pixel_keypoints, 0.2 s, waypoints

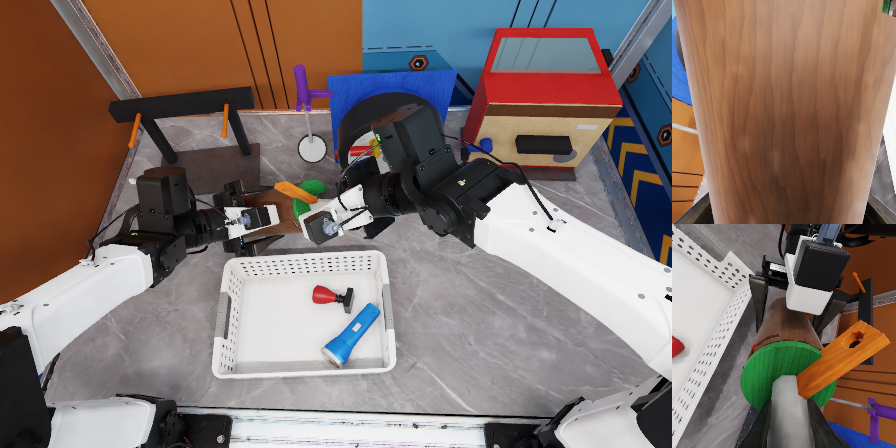R -12 -31 589, -71 6 70, -33 -91 -25, 26. L -114 -20 685, 79 -20 58, 19 98 8, 83. Camera 720, -6 -50 -86

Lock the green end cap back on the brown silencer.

R554456502494480495491462512 L371501500441507495434456500
